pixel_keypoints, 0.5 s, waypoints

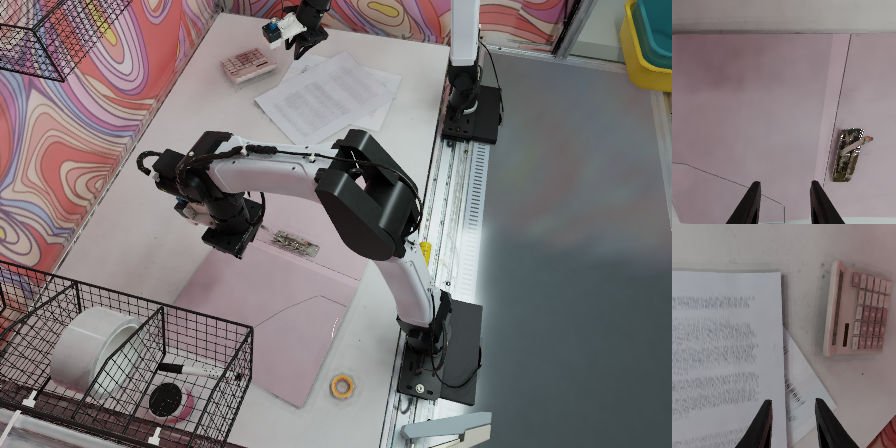R -103 -419 1060, -42 46 78, -59 -79 15, 31. L -170 41 806, 2 51 86, 41 -79 46, 35. Camera 810, 0 -51 -86

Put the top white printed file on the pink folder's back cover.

R485163464482250459468229472 L393481500417513502400553499
